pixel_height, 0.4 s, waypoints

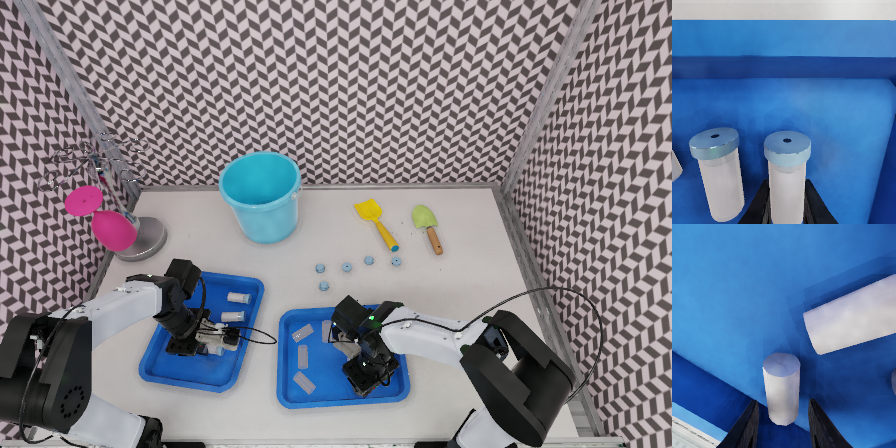R 48 862 265, -14 98 -14, 78 20 60, 36. L -310 860 349, 16 99 -4, -14 -2 -99, 22. Camera 881, -1 77 64, 100 1 0

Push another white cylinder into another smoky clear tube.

R362384017503500502499 L206349016500500500495
